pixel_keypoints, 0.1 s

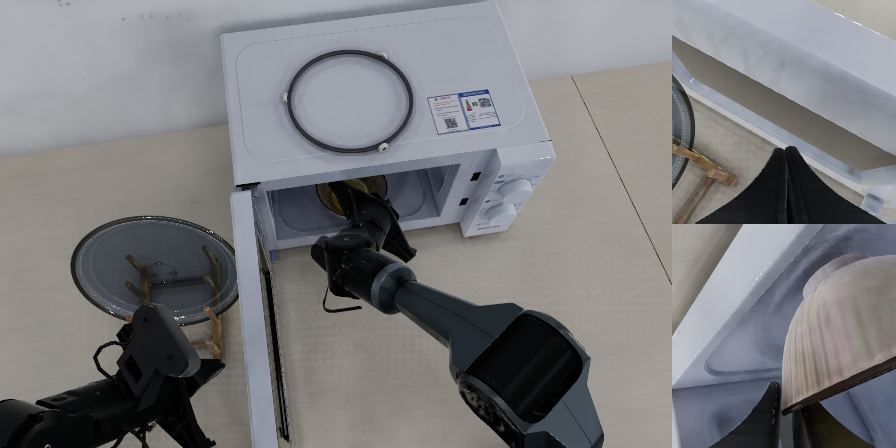R 70 -32 866, 25 -36 90, -71 -70 -8, 6. L -149 173 647, 49 -2 87, 61 72 -33, 0. Camera 886, 0 -42 -91

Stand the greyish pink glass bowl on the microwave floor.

R528498513549464510540450510 L295761501382725500373705500
